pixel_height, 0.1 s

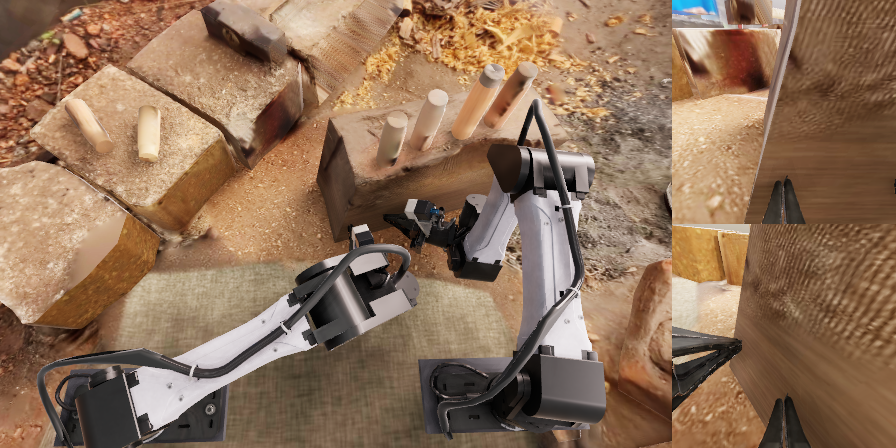R 127 727 300, -91 18 38, 38 -8 92, 0. L 42 731 272, -27 11 96, 96 -1 27, 0. Camera 784, 1 93 37, 100 -1 0

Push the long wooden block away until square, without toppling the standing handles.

R388205062505504497500 L347224054498499497500
